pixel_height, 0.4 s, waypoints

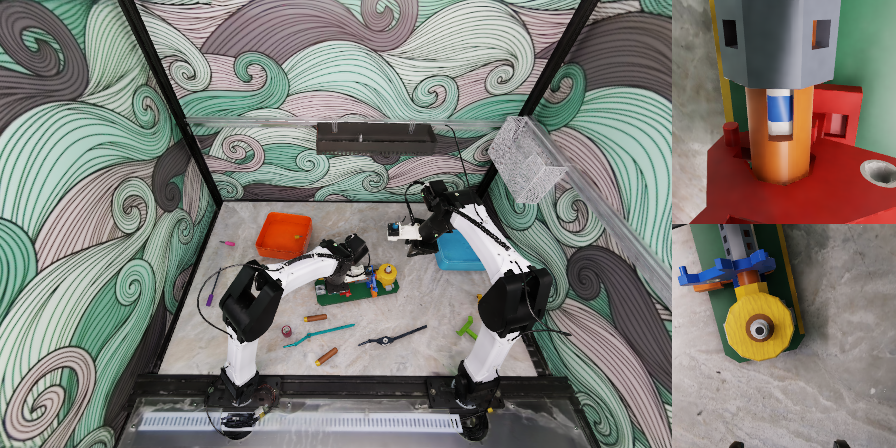R 230 689 488, -32 94 11, 2 -10 99, 41. L -2 815 440, -6 96 27, 18 28 -94, 26. Camera 887, 0 76 65, 100 -1 0

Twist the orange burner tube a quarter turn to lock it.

R409248198499499500501 L334282071468501493493
